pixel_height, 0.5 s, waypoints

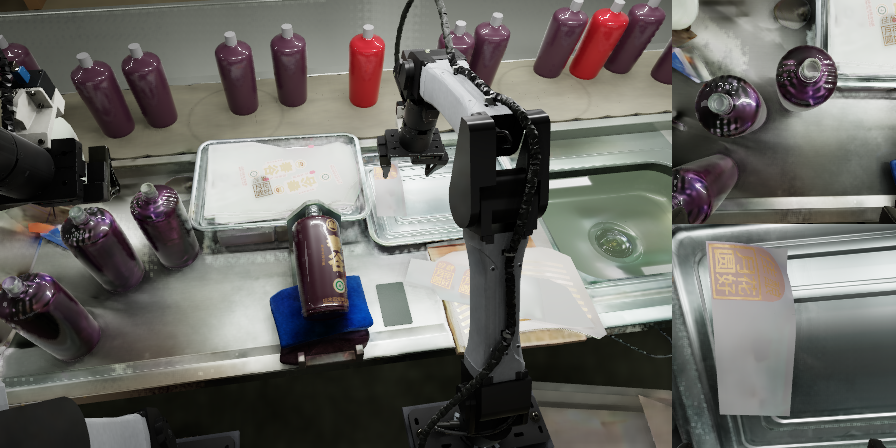R 144 621 593, -2 100 8, 100 1 7, 82. L -317 397 345, -5 88 48, 99 -1 12, 93. Camera 711, 1 80 60, 100 -1 0

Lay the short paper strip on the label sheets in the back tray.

R393157081500507500493 L073190315
